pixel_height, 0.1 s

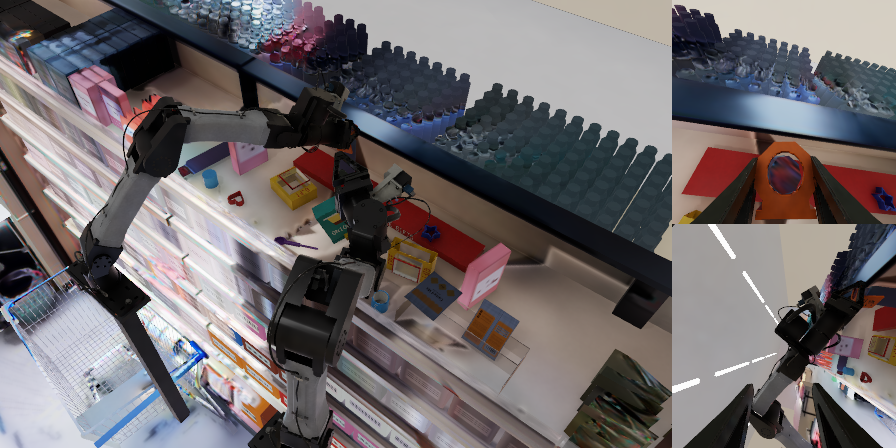R 9 706 761, -32 -20 93, 6 97 23, 62. L 28 834 1031, 58 48 66, 80 -21 -56, 52. Camera 1023, 0 75 66, 100 0 0

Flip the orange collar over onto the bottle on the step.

R341167317500500500501 L347135176514513519458
